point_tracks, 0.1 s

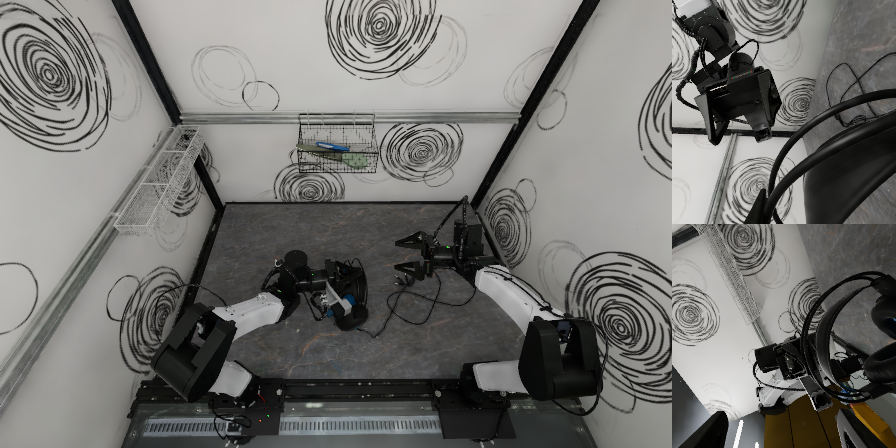R 174 87 765, -98 0 18, 9 89 45, 74. L 59 146 772, 98 -6 19, -9 72 69, 25. Camera 899, 0 -65 -76
0: (444.5, 256.3, 0.743)
1: (399.1, 240.8, 0.744)
2: (398.6, 269.2, 0.786)
10: (314.3, 280.4, 0.749)
11: (355.8, 280.6, 0.788)
12: (358.1, 271.1, 0.757)

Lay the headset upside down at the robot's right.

0: (438.6, 254.3, 0.738)
1: (393.5, 239.7, 0.729)
2: (392.9, 270.1, 0.766)
10: (313.0, 280.1, 0.711)
11: (359.2, 279.3, 0.720)
12: (359.7, 277.4, 0.702)
